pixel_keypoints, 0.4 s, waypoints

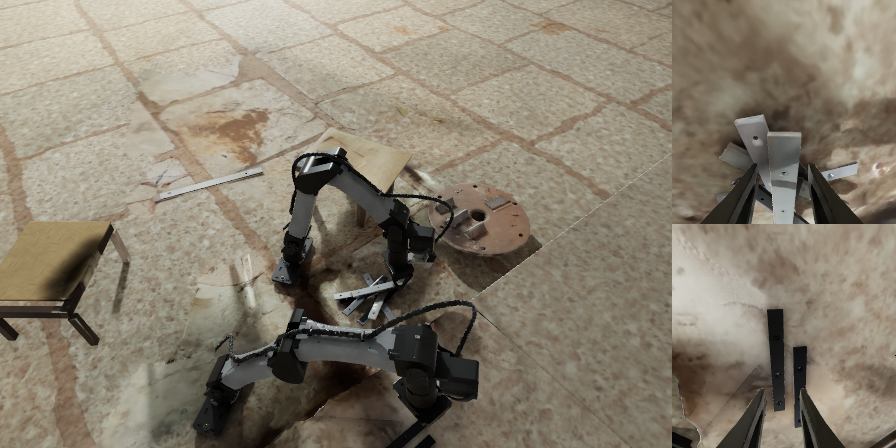R 178 388 910, 16 71 69, 58 49 -64, 32. L 184 171 1321, 9 77 63, 25 60 -76, 45. Camera 1112, 0 -69 -72

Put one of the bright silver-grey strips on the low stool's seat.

R584741501576765503596798499 L561542500564595503557576497
